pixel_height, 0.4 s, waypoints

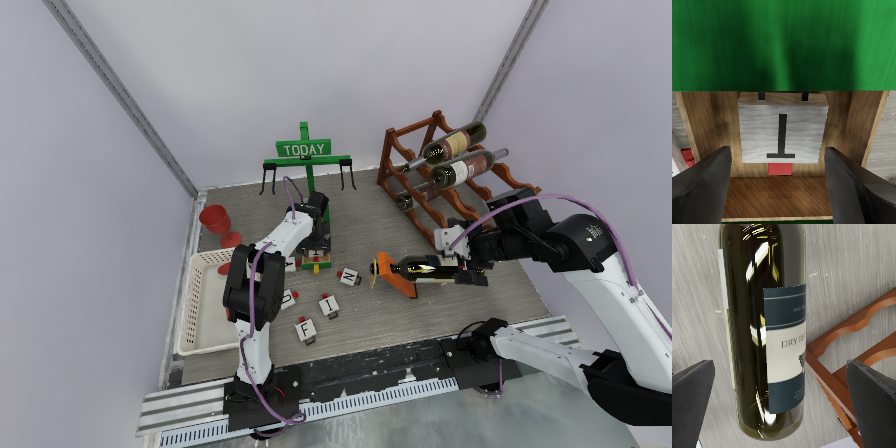R 278 561 263, -51 82 24, 2 -26 96, 87. L -76 791 397, 0 97 25, 100 -1 6, 59. Camera 824, 0 84 54, 100 1 0

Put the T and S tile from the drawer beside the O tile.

R453258263500500500501 L316252026500502501499
